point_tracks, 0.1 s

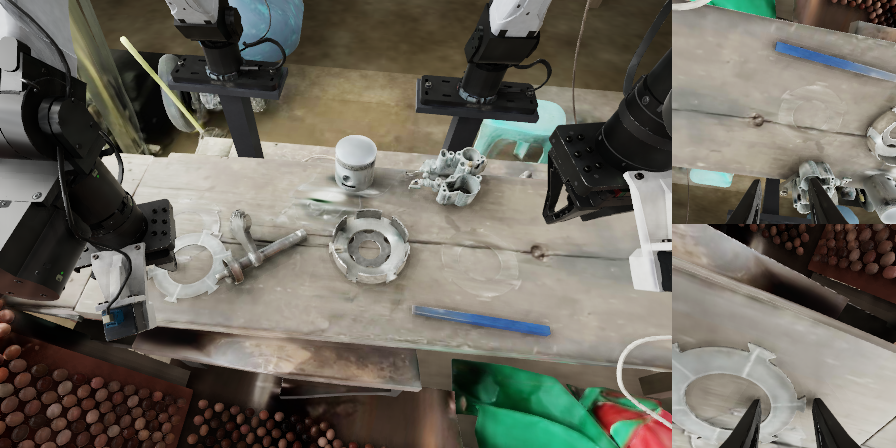R -234 56 461, -1 54 84, -96 23 -16, 39. L 236 -13 359, 1 51 86, -100 7 -3, 35. Camera 430, 0 -55 -84
0: (105.2, 215.4, 0.359)
1: (178.5, 261.6, 0.465)
2: (130.6, 272.9, 0.456)
10: (663.7, 120.4, 0.256)
11: (543.7, 212.9, 0.358)
12: (597.2, 209.1, 0.360)

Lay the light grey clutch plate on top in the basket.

0: (105.3, 215.2, 0.360)
1: (178.0, 261.7, 0.465)
2: (131.2, 272.8, 0.456)
10: (663.7, 120.3, 0.256)
11: (543.7, 212.9, 0.358)
12: (597.3, 209.1, 0.360)
